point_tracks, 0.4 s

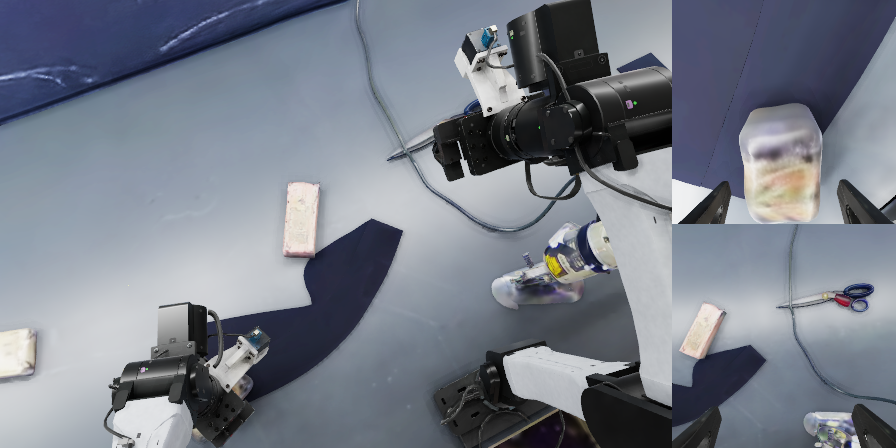R 175 -106 591, -17 -9 98, 94 -32 14, 95. L -181 268 710, 0 40 92, 74 62 -27, 78. Camera 801, 0 -39 -92
0: (527.4, 130.2, 0.474)
1: (432.3, 154.3, 0.584)
2: (512.7, 127.7, 0.599)
10: (196.2, 394.0, 0.600)
11: (239.8, 422.5, 0.696)
12: (197.1, 376.4, 0.723)

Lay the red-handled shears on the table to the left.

0: (490.6, 119.6, 0.514)
1: (420.7, 126.3, 0.632)
2: (500.2, 120.3, 0.633)
10: (158.2, 402.7, 0.529)
11: (221.4, 421.9, 0.632)
12: (163.0, 377.9, 0.653)
